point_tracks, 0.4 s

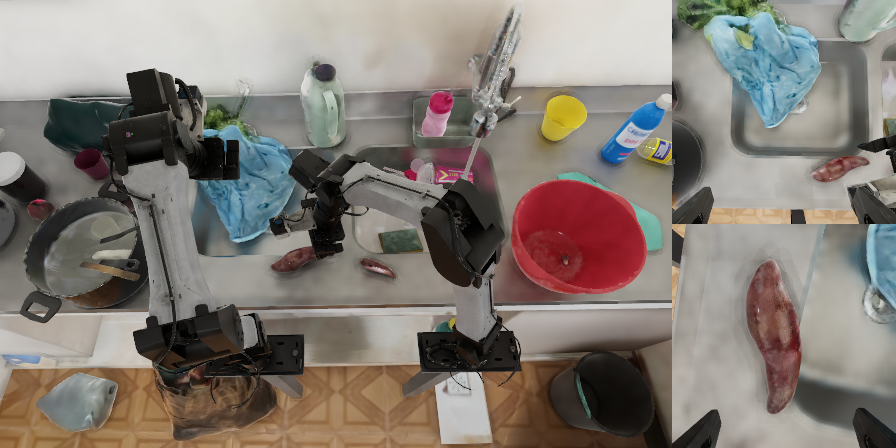R -47 33 905, -27 52 81, -25 -85 46, 88. L -231 -107 716, -1 -4 100, 100 -2 0, 95. Camera 1037, -2 -47 -89
0: (328.7, 209.6, 0.807)
1: (321.1, 259.6, 0.880)
2: (310.2, 218.2, 0.930)
10: (182.6, 155.5, 0.596)
11: (239.8, 164.0, 0.716)
12: (176.1, 165.2, 0.716)

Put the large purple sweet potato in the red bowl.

0: (319.3, 211.2, 0.803)
1: (313.8, 263.5, 0.870)
2: (295.5, 223.7, 0.917)
10: (182.6, 155.5, 0.596)
11: (239.7, 164.0, 0.716)
12: (176.0, 165.1, 0.716)
